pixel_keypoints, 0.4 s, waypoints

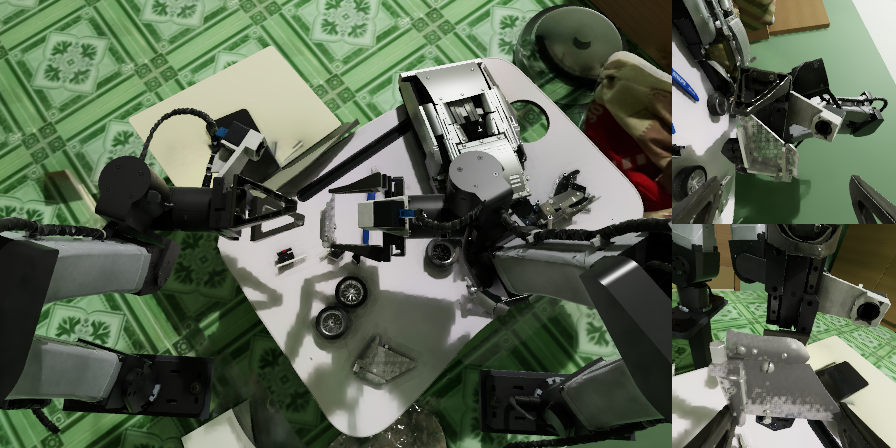R 3 -7 632, -98 2 18, -1 -100 3, 70. L -56 -13 594, 100 4 -3, -2 -16 -99, 93. Camera 728, -2 -26 -97

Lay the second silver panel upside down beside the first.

R587488493493530468497432466
